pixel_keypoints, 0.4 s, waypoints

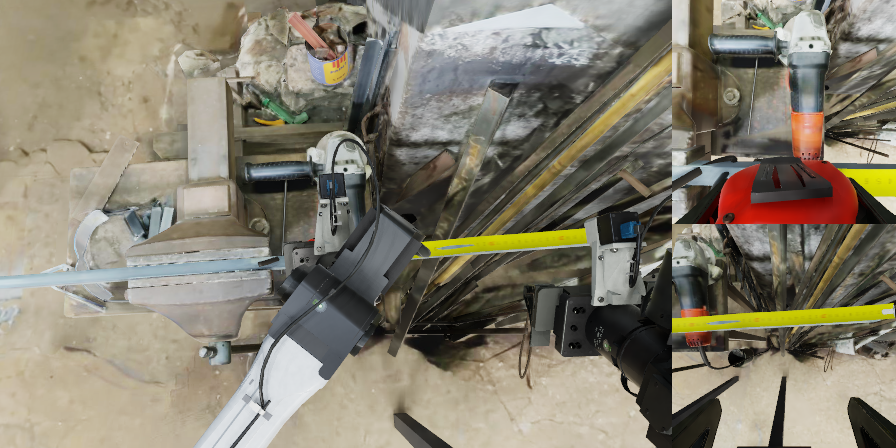R 271 80 600, -6 -25 97, 100 -2 5, 92. L -4 37 686, -7 -22 97, 99 -9 5, 76. Camera 896, 2 -24 -97

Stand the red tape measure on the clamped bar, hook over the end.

R794675500 L487591503513541503450549502
